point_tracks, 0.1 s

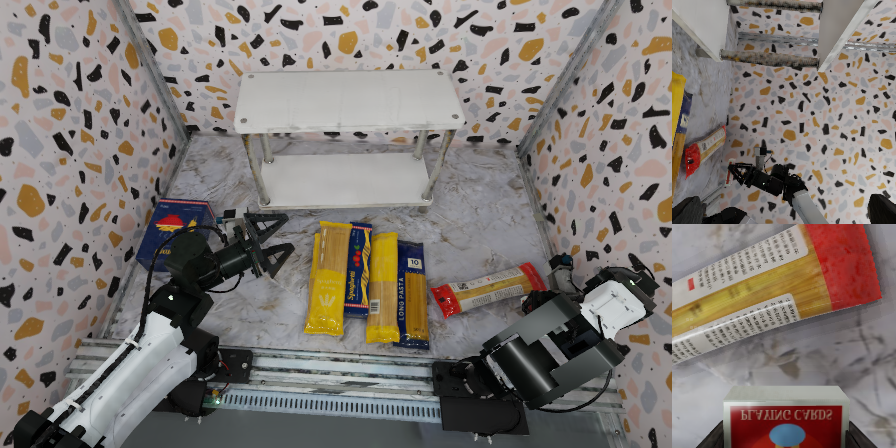R 462 194 797, -6 22 97, 99 13 3, 59. L -102 21 706, 84 -43 33, -2 -64 -77, 94. Camera 848, 1 -56 -83
0: (577.6, 310.2, 0.680)
1: (522.0, 306.9, 0.795)
2: (555.8, 311.2, 0.798)
10: (229.6, 262.3, 0.667)
11: (281.4, 216.1, 0.662)
12: (289.1, 251.0, 0.750)

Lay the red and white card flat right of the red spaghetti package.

0: (580.3, 315.0, 0.691)
1: (534.8, 313.8, 0.807)
2: (551.3, 315.1, 0.807)
10: (229.6, 262.4, 0.667)
11: (281.3, 216.0, 0.662)
12: (289.2, 251.0, 0.750)
